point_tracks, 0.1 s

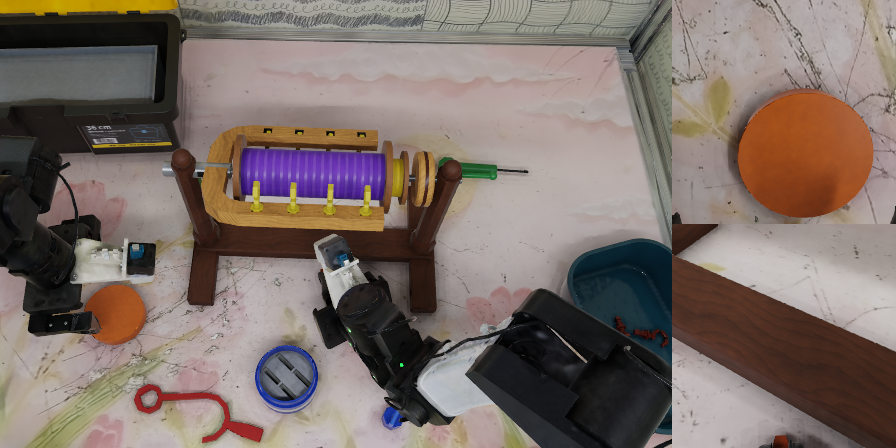R -10 75 882, -43 -47 77, 88 -43 23, 6. L -305 85 805, 15 42 89, 7 90 -44, 87. Camera 843, 4 -43 -90
0: (369.2, 330.5, 0.790)
1: (320.2, 282.5, 0.880)
2: (336.6, 274.2, 0.885)
10: (38.4, 255.2, 0.698)
11: (88.6, 333.2, 0.781)
12: (96.5, 252.5, 0.828)

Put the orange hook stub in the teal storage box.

0: (397.3, 360.1, 0.734)
1: (343.2, 303.6, 0.823)
2: (356.7, 296.7, 0.828)
10: (38.2, 255.3, 0.698)
11: (88.4, 333.4, 0.781)
12: (96.3, 252.4, 0.828)
